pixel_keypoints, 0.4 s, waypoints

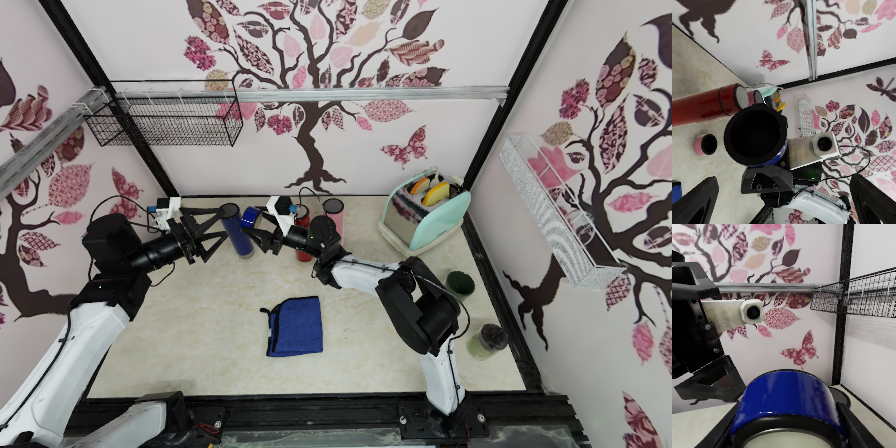R -202 -8 667, -94 -35 -1, 27 -73 63, 63. L -258 4 609, 75 -42 50, 25 -52 -82, 90. Camera 798, 0 -64 -77

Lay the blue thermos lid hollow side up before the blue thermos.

R463521500413504520421486481 L332542529386484536390527531
